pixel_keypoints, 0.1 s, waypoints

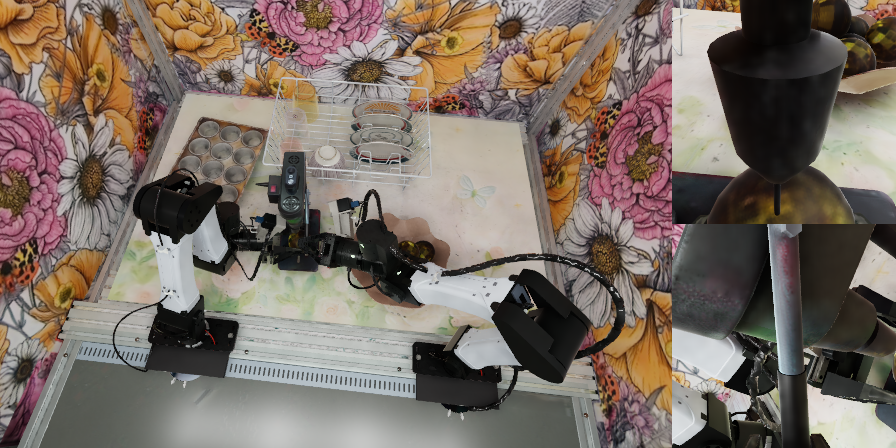R -66 42 797, -90 -19 40, 39 8 92, 22. L -99 43 931, 98 2 19, 8 86 -50, 57. Camera 895, 2 -46 -89

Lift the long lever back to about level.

R519540424462513433470519428 L414524501462543503461508498
